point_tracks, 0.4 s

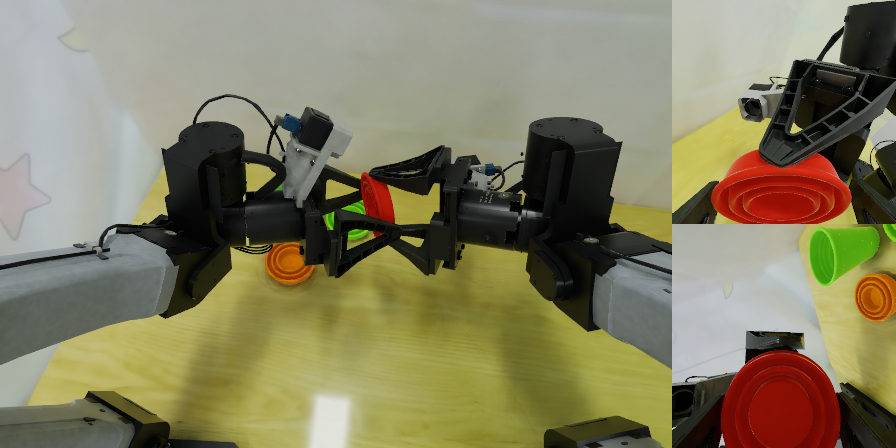R 52 -21 495, -90 -14 41, 13 82 56, 75. L 44 -15 495, 97 -7 22, 23 53 -82, 92. Camera 594, -2 -57 -82
0: (495.6, 219.8, 0.446)
1: (379.6, 166.7, 0.469)
2: (385.4, 239.2, 0.522)
10: (267.4, 217.6, 0.469)
11: (392.5, 238.2, 0.449)
12: (362.1, 187.2, 0.541)

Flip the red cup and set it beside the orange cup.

0: (495.7, 219.9, 0.445)
1: (379.7, 173.9, 0.471)
2: (384.4, 233.8, 0.515)
10: (265.7, 215.2, 0.468)
11: (386.0, 226.9, 0.462)
12: (364.0, 190.4, 0.528)
